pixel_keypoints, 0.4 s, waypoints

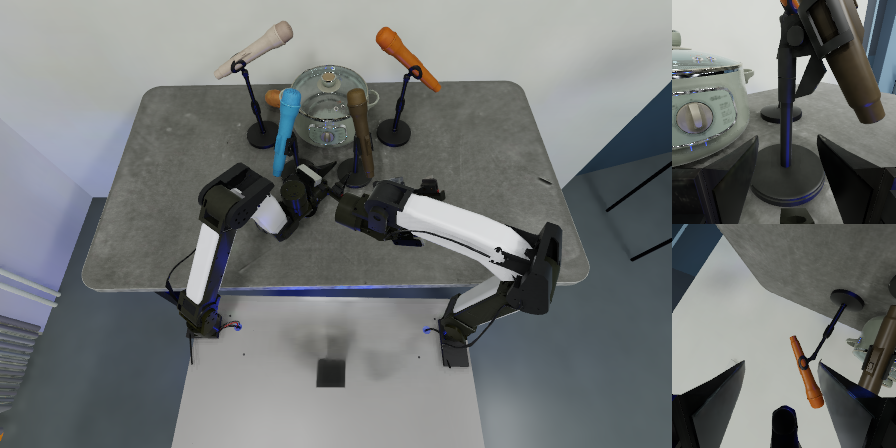R 171 -96 750, 50 -53 69, -82 -3 57, 64. L 14 -153 985, 67 -65 36, 75 58 -33, 51. Camera 888, -1 -47 -88

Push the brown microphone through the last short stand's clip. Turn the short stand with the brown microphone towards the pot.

done
